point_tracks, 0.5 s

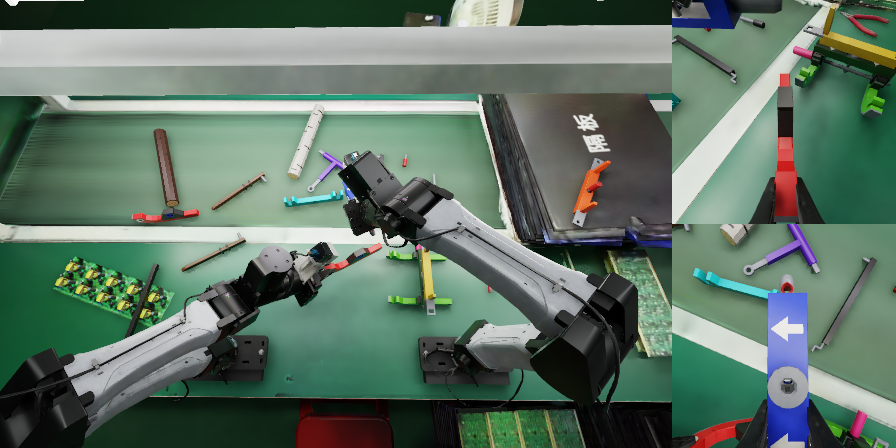R 58 -31 669, -16 -6 99, 92 -38 12, 26. L -18 101 692, 73 -14 67, 49 80 -36, 14. Camera 773, -2 -38 -92
0: (379.0, 210.7, 0.550)
1: (353.1, 213.9, 0.666)
2: (372.3, 206.0, 0.671)
10: (283.1, 283.5, 0.611)
11: (331.7, 275.4, 0.686)
12: (324.5, 262.6, 0.698)

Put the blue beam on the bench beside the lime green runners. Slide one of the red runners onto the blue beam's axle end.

0: (365.9, 220.8, 0.584)
1: (344.8, 219.9, 0.698)
2: (352.4, 215.9, 0.702)
10: (286.0, 283.1, 0.610)
11: (334.5, 269.2, 0.681)
12: (330.0, 261.6, 0.688)
